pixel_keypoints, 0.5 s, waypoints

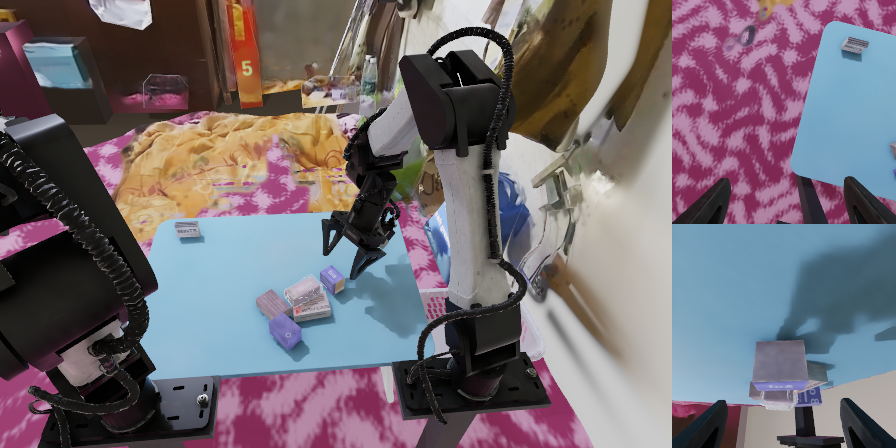R 10 75 797, -41 86 32, 64 52 -57, 79. L -408 -4 550, -19 39 90, 93 -22 29, 79. Camera 649, 4 -74 -67

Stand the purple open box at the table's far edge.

R526499523487555520514595526 L153431500247485501160509499
